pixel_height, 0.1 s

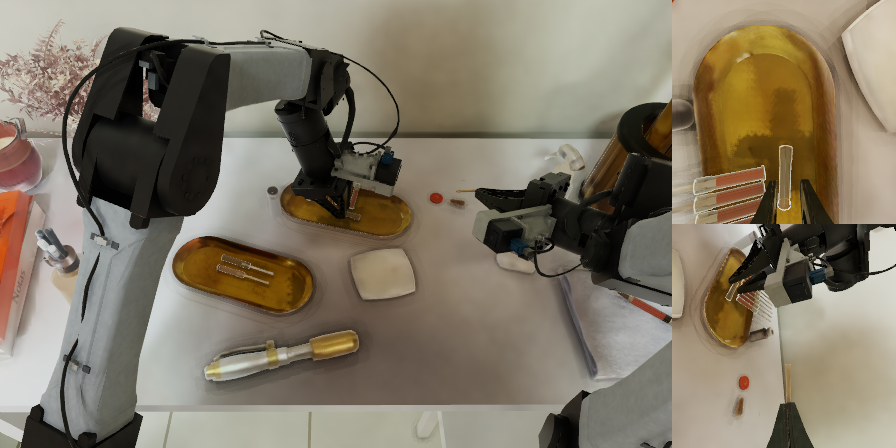R 199 461 418, -71 23 66, 8 -91 41, 2. L 9 551 471, 32 94 -13, -32 -2 -95, 18. Camera 573, 0 78 62, 100 0 0

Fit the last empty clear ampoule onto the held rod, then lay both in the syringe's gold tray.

R485194112500500500498 L341210016498500502499
